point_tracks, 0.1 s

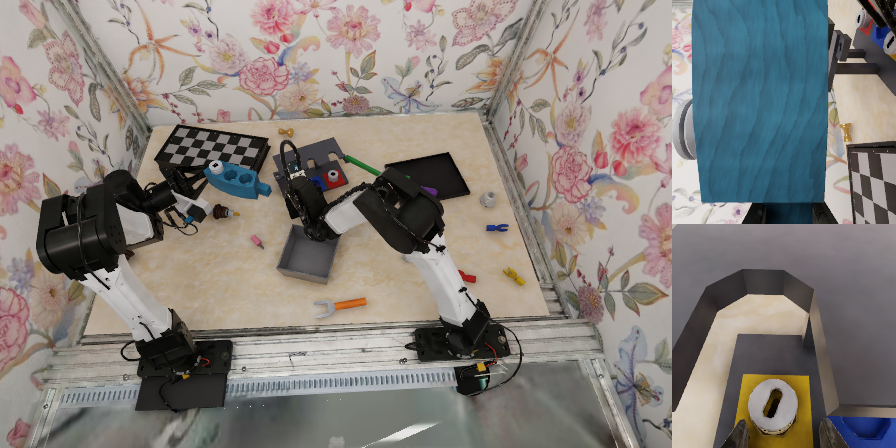R -106 -92 1003, -32 -42 85, 92 -34 18, 41. L -316 -126 871, 79 -53 32, 2 54 84, 24. Camera 834, -3 -53 -85
0: (309.2, 207.7, 0.902)
1: (287.9, 194.9, 0.998)
2: (308.5, 187.8, 1.009)
10: (160.1, 197.0, 0.832)
11: (209.4, 178.2, 0.889)
12: (203.6, 166.1, 0.852)

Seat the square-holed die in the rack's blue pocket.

0: (314.5, 209.0, 0.834)
1: (287.0, 196.6, 0.925)
2: (308.3, 187.5, 0.940)
10: (160.2, 197.0, 0.832)
11: (207.9, 175.0, 0.879)
12: (205.3, 169.6, 0.863)
